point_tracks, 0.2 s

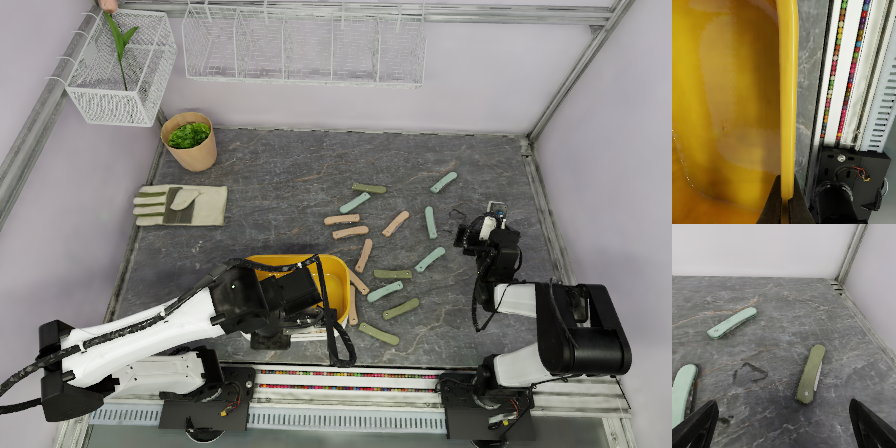R 372 3 972, 20 -60 77, 98 14 -15, 94. L -107 199 749, 9 39 92, 2 92 -39, 5. Camera 936, 2 -48 -88
0: (488.8, 257.1, 0.879)
1: (460.5, 222.1, 0.980)
2: (507.3, 228.2, 0.963)
10: (265.1, 316.2, 0.639)
11: (280.8, 333.4, 0.745)
12: (281.3, 320.2, 0.754)

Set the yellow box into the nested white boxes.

0: (488.8, 257.0, 0.879)
1: (460.5, 222.1, 0.980)
2: (507.3, 228.2, 0.963)
10: (268.4, 322.6, 0.650)
11: (282.3, 333.0, 0.760)
12: (282.5, 322.6, 0.766)
